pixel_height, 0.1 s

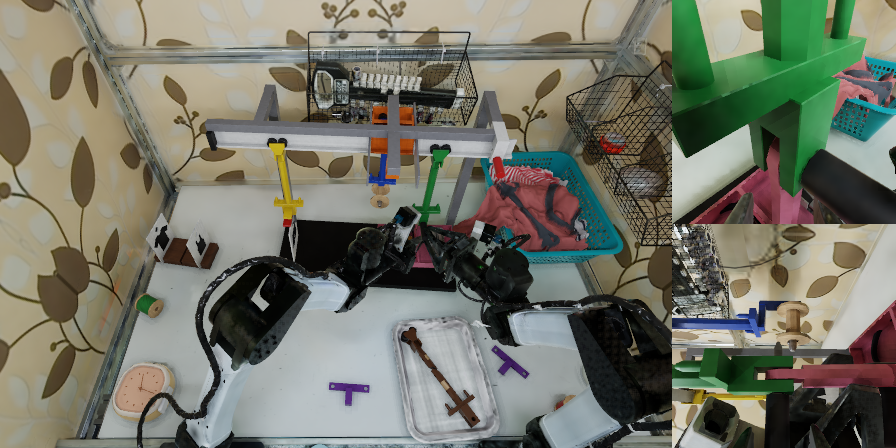R 186 682 511, -62 0 79, 1 100 0, 30. L 170 726 550, 74 16 65, 66 -1 -75, 33. Camera 881, -2 78 62, 100 2 0

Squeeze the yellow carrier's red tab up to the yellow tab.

R435240199500499501501 L417233157500500500512
